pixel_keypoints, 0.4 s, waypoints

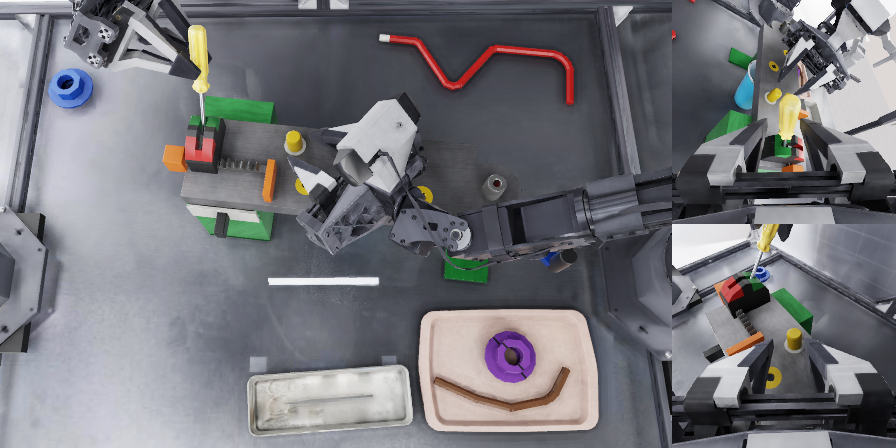R -32 -80 647, -71 -44 55, 63 -74 24, 31. L -145 -168 615, 82 50 27, -10 59 -80, 33. Camera 794, -1 -29 -96

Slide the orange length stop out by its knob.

R541442534448400532474356529 L214130473318245473336215479
